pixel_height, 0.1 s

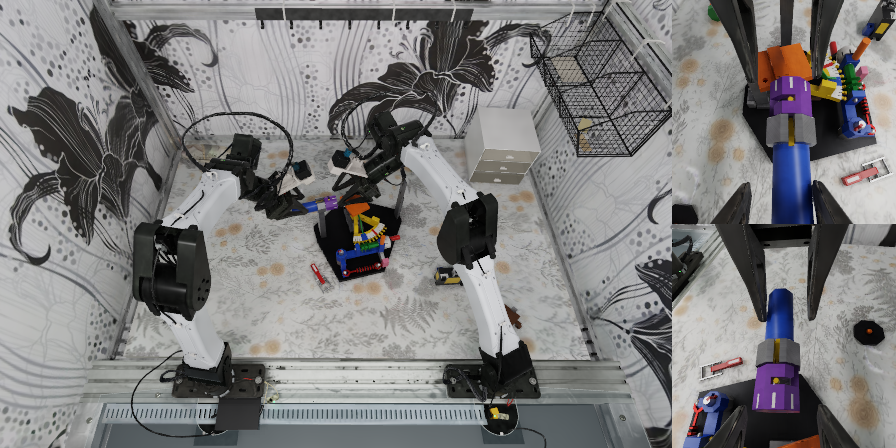R 6 737 530, -78 57 -25, -25 8 97, 49. L -92 743 507, 69 70 17, 24 -1 -97, 40. Camera 903, -1 86 52, 100 1 0

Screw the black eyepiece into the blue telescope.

R345193171498501502501 L293205173497499500501
